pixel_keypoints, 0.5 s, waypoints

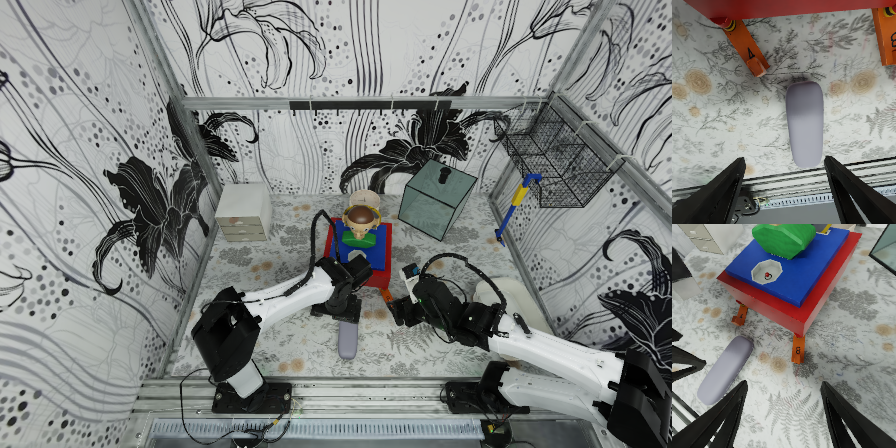R 184 214 816, -38 1 92, 90 -23 37, 79. L 2 256 825, 3 59 80, 98 14 -14, 79. Camera 901, -1 -63 -77

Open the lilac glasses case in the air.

R629615507574600450597562471 L515612510533640510495637499
